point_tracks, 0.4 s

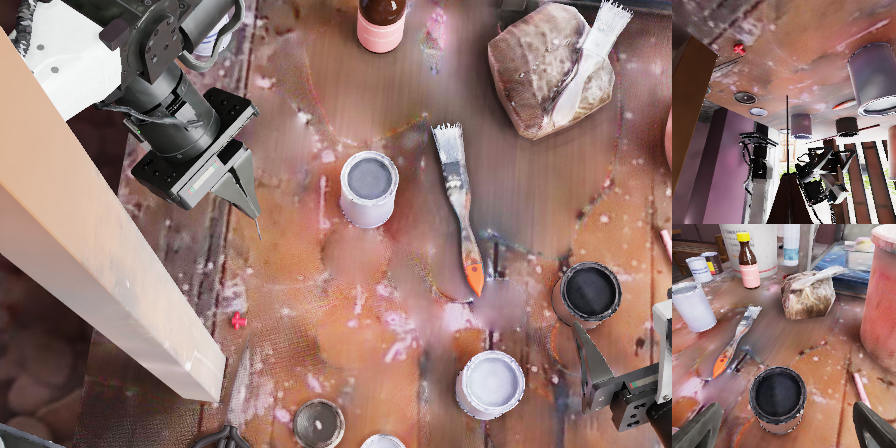R 270 87 908, -31 -77 56, 95 -31 10, 93. L -77 -16 851, 46 62 64, 64 -73 24, 0. Camera 980, 0 -28 -96
0: (694.8, 433.5, 0.841)
1: (571.8, 337.4, 0.903)
2: (683.9, 298.8, 0.914)
10: (167.4, 109.7, 0.775)
11: (254.5, 197.3, 0.854)
12: (239.1, 214.1, 0.849)

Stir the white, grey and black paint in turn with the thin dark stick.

0: (690.5, 435.4, 0.843)
1: (565.9, 341.4, 0.904)
2: (677.7, 300.5, 0.916)
10: (167.5, 109.6, 0.775)
11: (254.5, 197.2, 0.854)
12: (239.2, 214.0, 0.849)
